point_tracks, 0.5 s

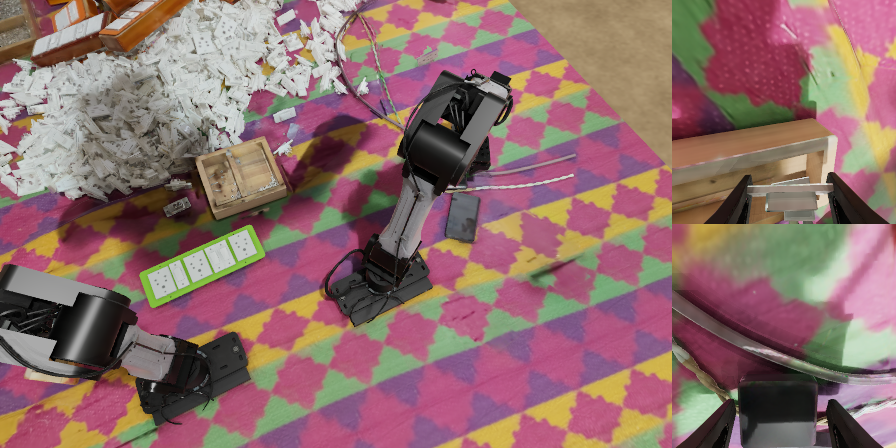R 271 -122 975, 4 43 90, 100 5 -7, 66. L -529 170 804, -9 13 99, 13 -98 14, 55. Camera 864, 1 -42 -91
0: (468.4, 137.9, 0.866)
1: (436.4, 169.2, 0.978)
2: (475.0, 170.9, 0.972)
10: (11.1, 320.8, 0.685)
11: (57.4, 294.8, 0.809)
12: (48.4, 335.5, 0.798)

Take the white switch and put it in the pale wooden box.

0: (467.4, 140.8, 0.876)
1: (434.7, 170.8, 0.987)
2: (473.2, 172.6, 0.983)
10: (16.8, 321.6, 0.699)
11: (61.6, 299.7, 0.822)
12: (54.6, 333.1, 0.813)
